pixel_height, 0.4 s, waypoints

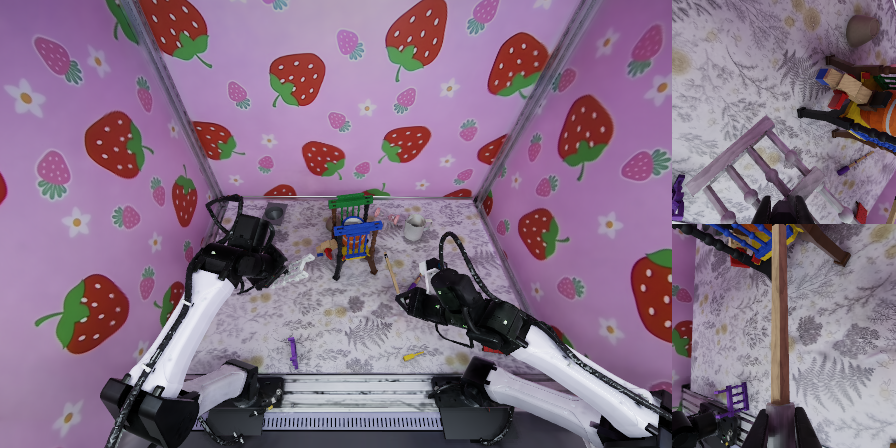R 167 669 302, -55 67 50, 77 63 1, 15. L -153 641 377, 27 86 43, 66 -49 57, 14. Camera 882, -1 77 64, 100 1 0

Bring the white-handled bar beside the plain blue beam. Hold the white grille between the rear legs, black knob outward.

R398284256514496513485 L298266271509507484486
